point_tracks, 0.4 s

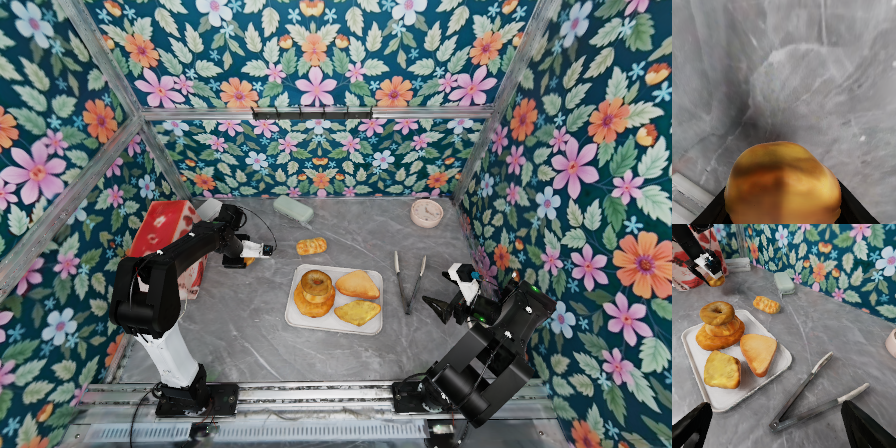R 262 163 731, -67 -28 68, 70 -55 46, 92. L -310 110 953, 2 37 93, -2 93 -37, 63. Camera 884, 0 -63 -77
0: (485.3, 310.0, 0.649)
1: (425.4, 301.9, 0.705)
2: (448.4, 273.4, 0.756)
10: (231.2, 246.0, 0.841)
11: (242.2, 268.9, 0.937)
12: (245.7, 245.0, 0.968)

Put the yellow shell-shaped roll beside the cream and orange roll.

0: (485.3, 309.9, 0.649)
1: (425.3, 301.9, 0.705)
2: (448.5, 273.3, 0.756)
10: (252.9, 237.9, 0.884)
11: (260.8, 261.1, 0.978)
12: (265.1, 240.1, 1.010)
